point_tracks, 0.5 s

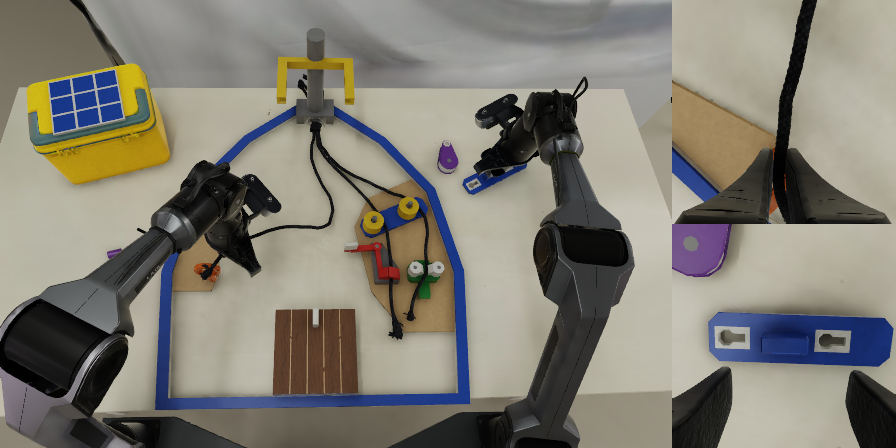R 334 -123 924, 2 24 97, 89 -44 9, 61. L -183 40 801, -13 38 91, 63 74 -22, 6. Camera 857, 5 -42 -90
0: (525.4, 137.4, 0.807)
1: (485.4, 171.4, 0.920)
2: (520.2, 154.2, 0.927)
10: (224.1, 220.1, 0.691)
11: (234.6, 252.8, 0.798)
12: (225.8, 241.5, 0.804)

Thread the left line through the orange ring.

0: (525.3, 137.5, 0.807)
1: (485.2, 171.5, 0.920)
2: (520.4, 154.0, 0.927)
10: (229.0, 190.0, 0.731)
11: (239.4, 222.9, 0.840)
12: (232.5, 215.1, 0.844)
